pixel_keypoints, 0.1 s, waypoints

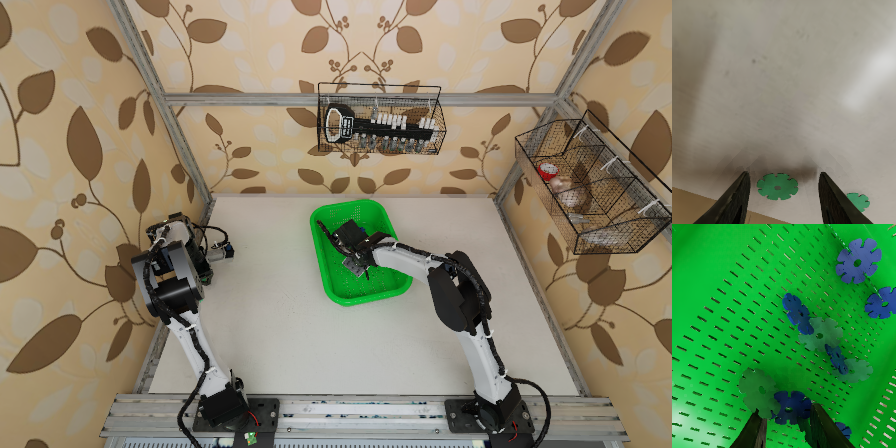R 75 117 1003, -1 19 98, 65 -75 15, 31. L -423 170 983, 0 64 77, 48 67 -56, 50. Camera 882, 0 -64 -77

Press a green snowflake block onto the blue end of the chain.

R526549499519560500527545499 L357547500373589503368568497
